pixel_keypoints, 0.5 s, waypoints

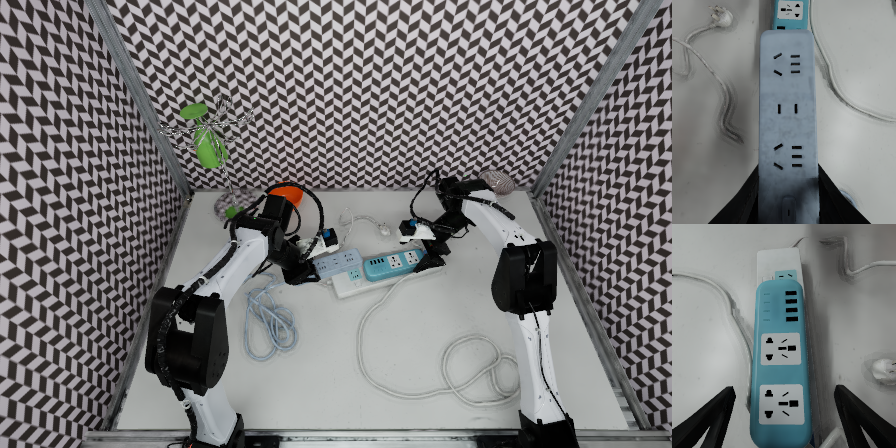R 200 81 964, -61 62 50, -23 -74 63, 89. L -56 113 877, 50 41 76, 32 73 -60, 44. Camera 883, -1 -62 -79

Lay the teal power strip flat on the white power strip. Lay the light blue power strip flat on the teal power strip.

R646501447612569451598513460 L469522529497555542495546511
